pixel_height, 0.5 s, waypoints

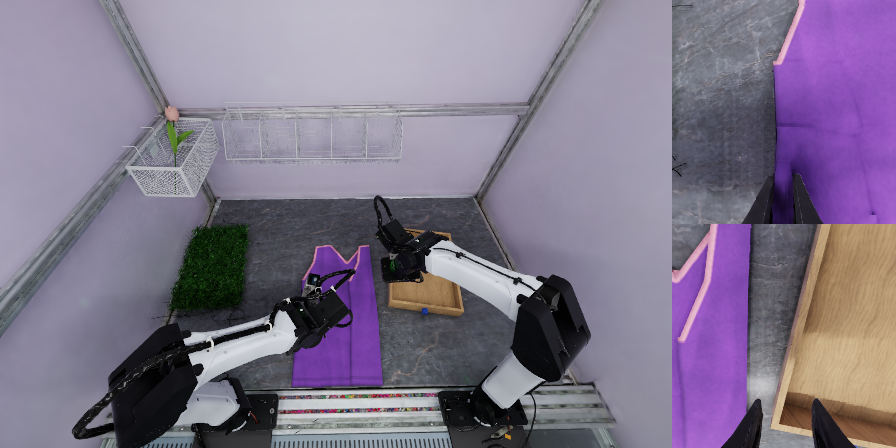R 171 697 379, -2 96 29, 100 -1 8, 36. L -97 726 283, -20 79 59, 96 28 -5, 12. Camera 790, 0 77 64, 100 0 0

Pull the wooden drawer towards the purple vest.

R388259109516452508501 L321298126508497545488
